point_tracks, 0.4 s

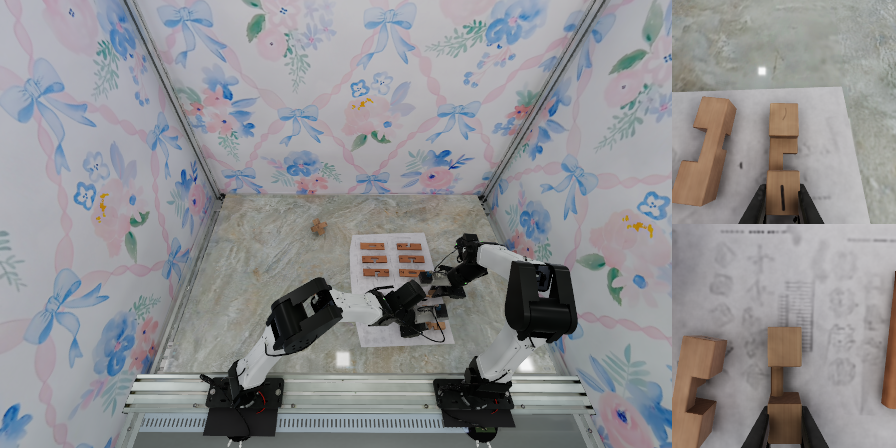R 325 226 922, -42 59 69, -6 -77 63, 18. L 272 310 859, 71 45 54, -2 78 -62, 18. Camera 879, 1 -63 -78
0: (460.8, 275.6, 0.840)
1: (436.1, 298.1, 0.910)
2: (432.8, 287.3, 0.934)
10: (401.6, 314.2, 0.795)
11: (425.5, 331.2, 0.847)
12: (423.4, 318.8, 0.871)

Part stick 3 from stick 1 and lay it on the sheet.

0: (462.0, 277.9, 0.842)
1: (438.4, 303.0, 0.906)
2: (433.7, 288.0, 0.940)
10: (402.2, 315.6, 0.800)
11: (425.5, 334.7, 0.851)
12: (422.7, 317.2, 0.883)
